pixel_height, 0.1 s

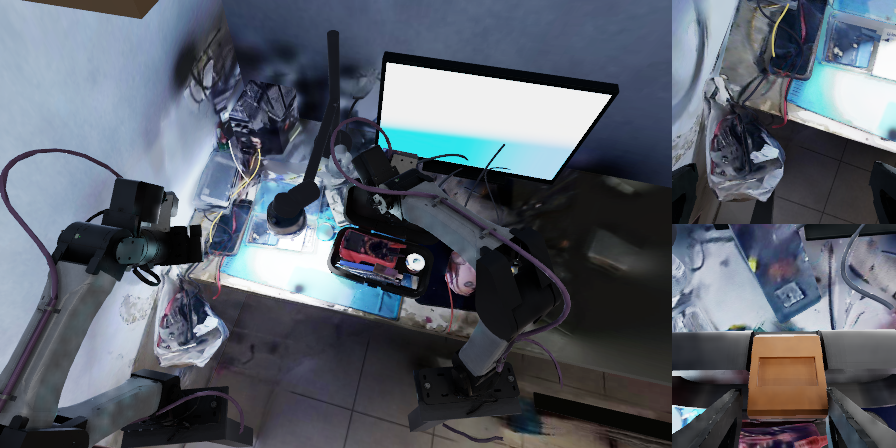R 124 751 539, 21 77 60, 95 0 -33, 43. L -321 675 369, -2 88 48, 100 -2 8, 89. Camera 937, -1 85 53, 100 2 0

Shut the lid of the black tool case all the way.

R395196188500500500495 L176247262500500500501
